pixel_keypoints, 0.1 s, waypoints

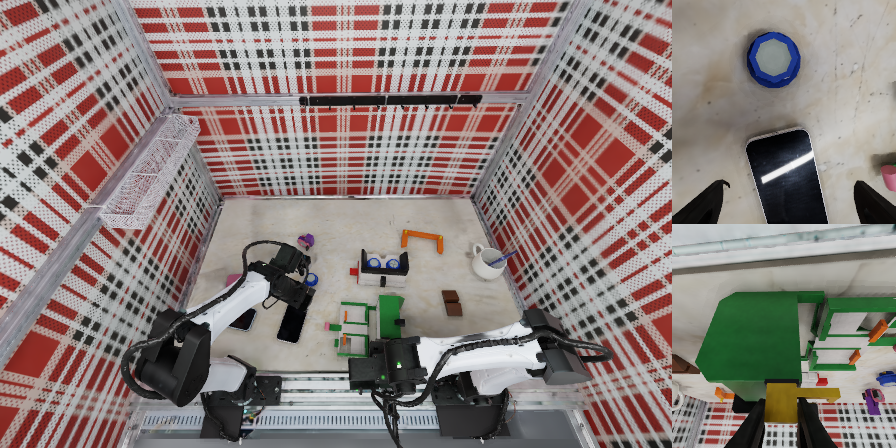R 135 325 720, 5 16 99, -100 -5 6, 20. L -123 226 861, 18 42 89, 89 30 -33, 92. Camera 885, 0 -63 -77

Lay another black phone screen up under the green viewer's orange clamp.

R559708500556684501546684499 L449601476474634474436621451
